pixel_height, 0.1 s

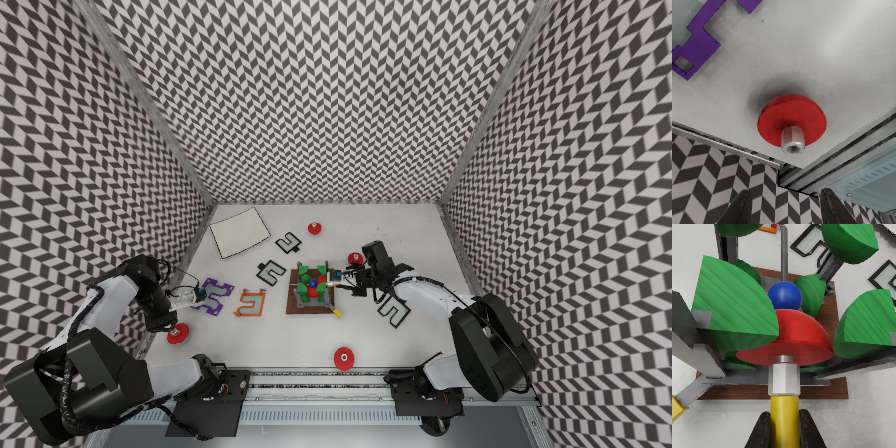R 4 698 316, -73 66 16, -1 -25 97, 15. L -510 695 191, -20 97 -15, 57 -1 -82, 39. Camera 799, -1 77 63, 100 1 0

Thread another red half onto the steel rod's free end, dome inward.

R339283102500500500485 L170325085502501502501
